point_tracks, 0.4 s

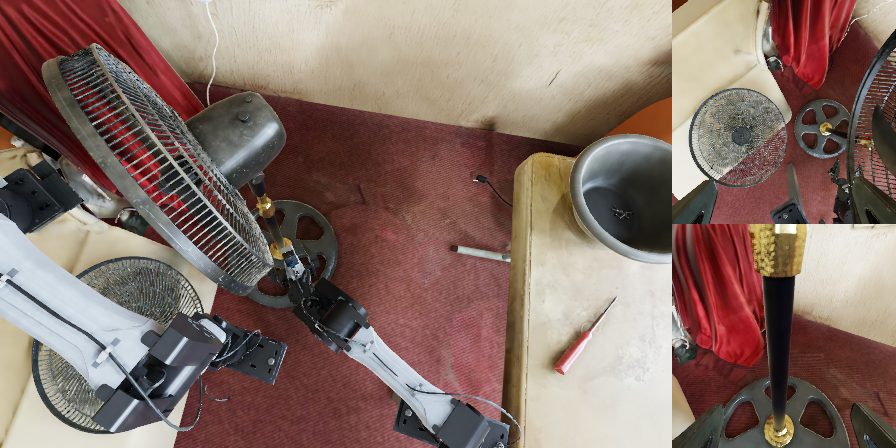R -137 76 1034, -39 -78 48, 92 -38 14, 91. L -428 -18 524, -33 -6 94, 75 -62 23, 92. Camera 799, 0 -34 -94
0: (302.2, 288.1, 0.976)
1: (268.6, 258.7, 1.026)
2: (305.5, 243.4, 1.041)
10: (-11.2, 214.3, 0.411)
11: (71.3, 187.9, 0.537)
12: (-2.3, 236.5, 0.511)

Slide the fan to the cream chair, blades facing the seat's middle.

0: (298.8, 287.2, 0.965)
1: (264.4, 257.3, 1.012)
2: (302.4, 241.8, 1.029)
10: (-11.1, 214.2, 0.412)
11: (71.3, 187.8, 0.537)
12: (-2.3, 236.4, 0.512)
